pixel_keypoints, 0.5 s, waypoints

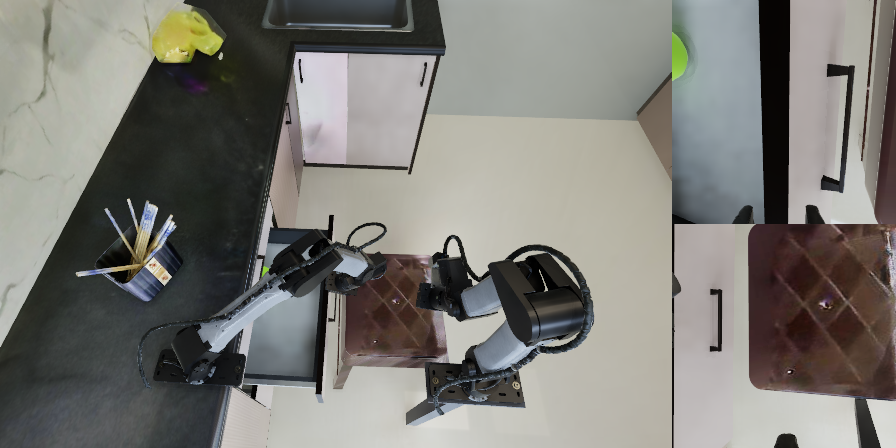R 236 194 1008, -25 11 96, 96 18 23, 0. L -11 202 1193, -38 30 88, 92 25 31, 26. Camera 907, -1 -54 -84

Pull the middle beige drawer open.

R582621543556618534562619535 L487568527476581520461573511
